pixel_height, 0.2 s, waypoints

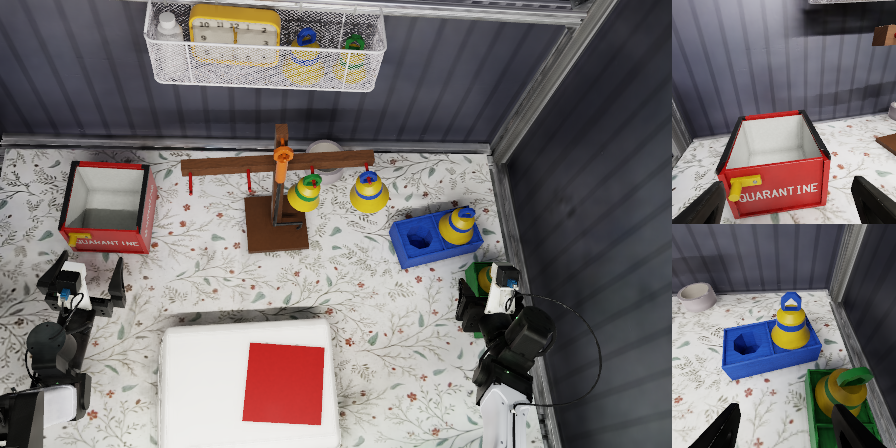R 400 1045 381, -5 42 91, 100 3 5, 67. L -314 1047 396, 8 0 100, 99 7 -8, 92. Camera 1205, 11 90 43, 99 -12 0

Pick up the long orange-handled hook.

R471281174501505500499 L092262159500500500501
